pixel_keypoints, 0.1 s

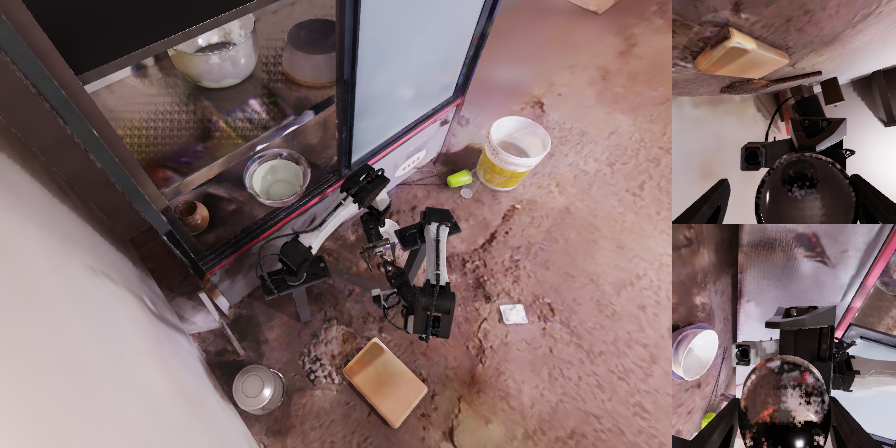R 186 157 1304, -50 -67 54, -28 -46 -84, 65. L 169 149 1320, 29 95 -9, 95 -30 -11, 89. Camera 1488, 0 -51 -86

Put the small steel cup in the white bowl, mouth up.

R572604500553570497549560504 L538515496564554496533569499
